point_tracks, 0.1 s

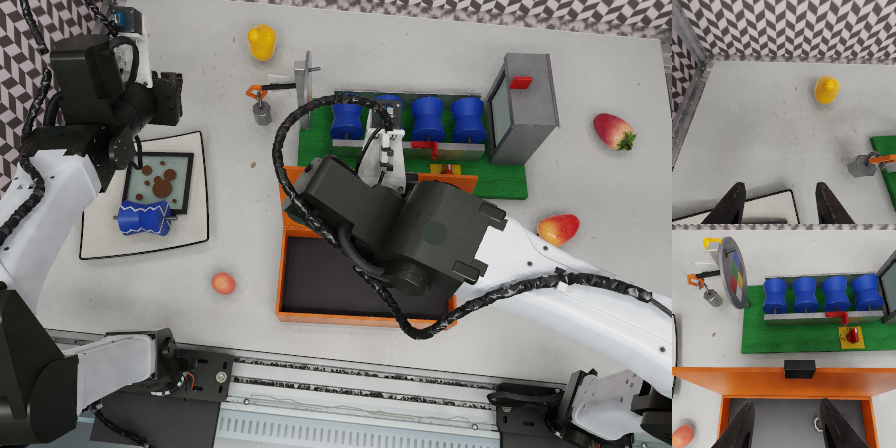R 45 -53 603, -1 -42 91, 100 4 3, 45. L -258 -214 714, 7 -58 81, 100 8 -3, 46. Camera 799, 1 -33 -94
0: (381.0, 220.8, 0.494)
1: (346.1, 179.9, 0.602)
2: (398.3, 182.3, 0.604)
10: (126.4, 110.5, 0.617)
11: (182.9, 80.5, 0.713)
12: (138.7, 77.2, 0.715)

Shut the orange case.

0: (384.7, 218.4, 0.492)
1: (352.6, 174.6, 0.600)
2: (404.4, 177.8, 0.600)
10: (124.2, 112.2, 0.611)
11: (182.0, 83.2, 0.708)
12: (137.7, 79.1, 0.710)
